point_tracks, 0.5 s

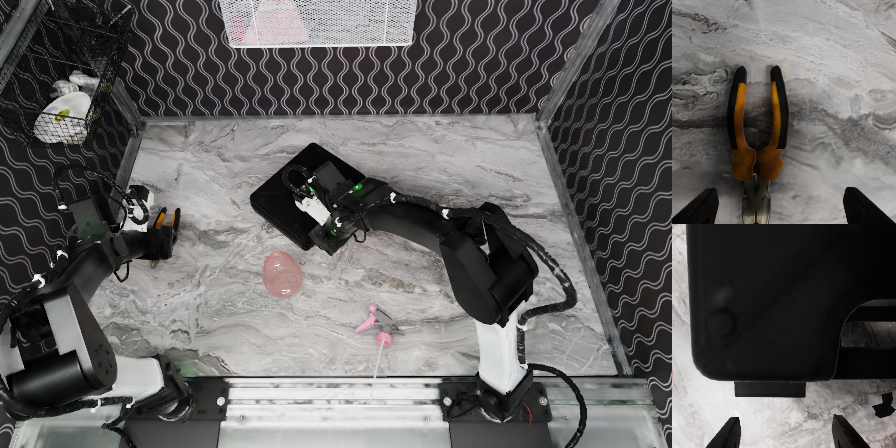R -16 28 906, -26 27 93, 65 -67 37, 53. L -396 28 897, 7 -12 99, 100 5 -6, 75. Camera 852, -2 -51 -86
0: (343.5, 221.5, 0.794)
1: (317.9, 247.5, 0.892)
2: (339.1, 225.5, 0.919)
10: (125.4, 246.2, 0.778)
11: (177.8, 237.7, 0.894)
12: (136.4, 235.3, 0.900)

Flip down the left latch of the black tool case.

0: (342.9, 222.7, 0.795)
1: (317.9, 249.4, 0.892)
2: (338.5, 227.5, 0.920)
10: (113.7, 249.3, 0.770)
11: (168.4, 239.4, 0.886)
12: (126.3, 236.6, 0.892)
